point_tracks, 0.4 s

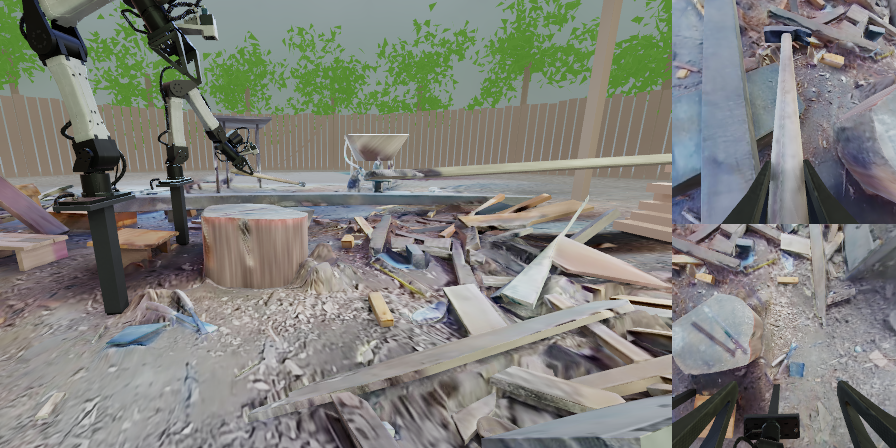R -345 -355 739, 48 85 23, 10 20 -97, 94. L -420 -253 1547, 70 68 20, 14 14 -98, 29. Camera 404, 0 -98 -22
0: (160.2, 24.0, 0.712)
1: (198.5, 80.2, 0.795)
2: (181.5, 67.4, 0.684)
10: (232.8, 155.4, 1.523)
11: (250.8, 172.8, 1.523)
12: (252.0, 173.0, 1.571)

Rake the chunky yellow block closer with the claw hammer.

0: (160.1, 23.9, 0.712)
1: (198.5, 80.2, 0.795)
2: (181.5, 67.3, 0.684)
10: (242.6, 153.2, 1.496)
11: (261.0, 171.5, 1.516)
12: (261.3, 171.3, 1.535)
